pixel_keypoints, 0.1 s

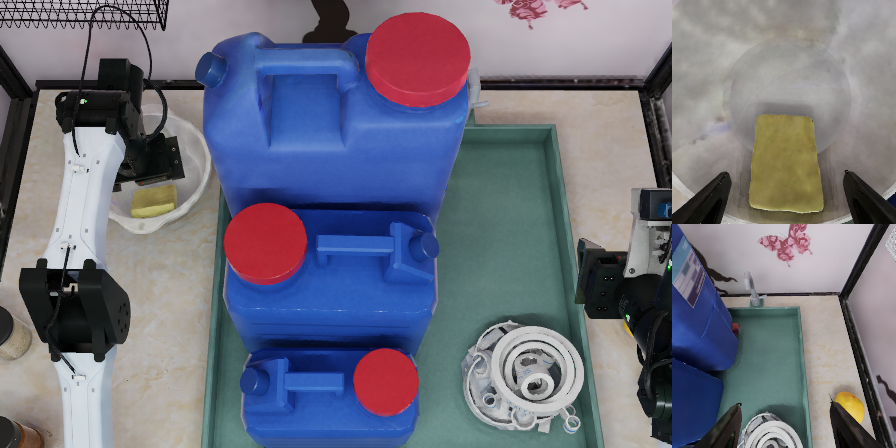R 315 28 795, 0 -49 87, 100 0 0, 65. L -301 -72 1110, -3 27 96, 98 -20 9, 87. Camera 1076, 0 -41 -91

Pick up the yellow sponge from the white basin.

R817632500736537500815537500 L291394501343430500276450499
